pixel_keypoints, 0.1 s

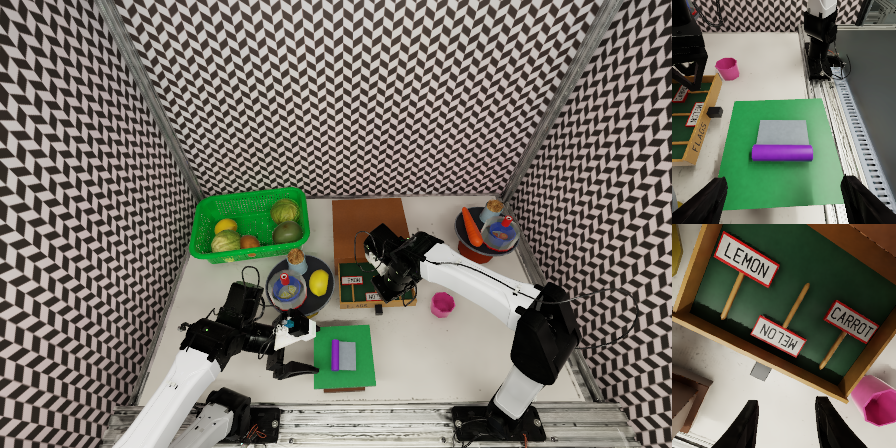R 137 174 832, -6 48 87, 86 -43 29, 40. L -50 266 688, 88 30 37, 0 77 -64, 81. Camera 892, -2 -63 -77

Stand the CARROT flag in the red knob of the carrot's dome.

R565557523550600508562572523 L423670500476724496478648503
